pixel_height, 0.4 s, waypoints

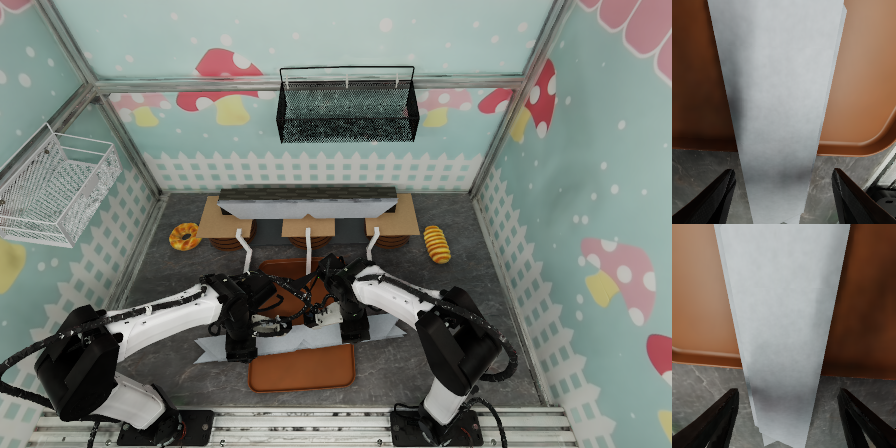R 42 840 344, 1 100 1, -15 -1 99, 78. L -219 845 299, -3 100 -2, 14 -1 -99, 78. Camera 894, 0 78 63, 100 0 0

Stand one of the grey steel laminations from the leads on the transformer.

R353326045499501500499 L249341046501499498499
